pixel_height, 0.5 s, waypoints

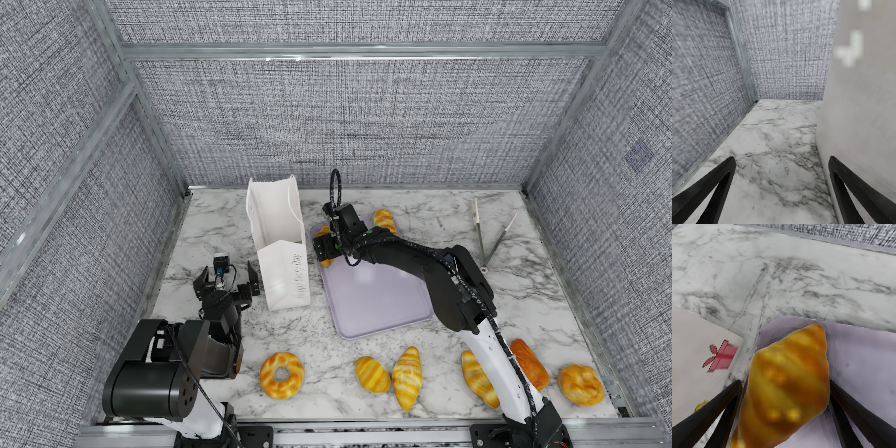R -21 852 619, -41 73 55, 87 13 48, 86. L -262 746 464, -21 14 97, 98 8 20, 93. Camera 880, 0 78 63, 100 0 0

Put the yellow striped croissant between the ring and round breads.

R329242028500500500487 L228268134500500500500
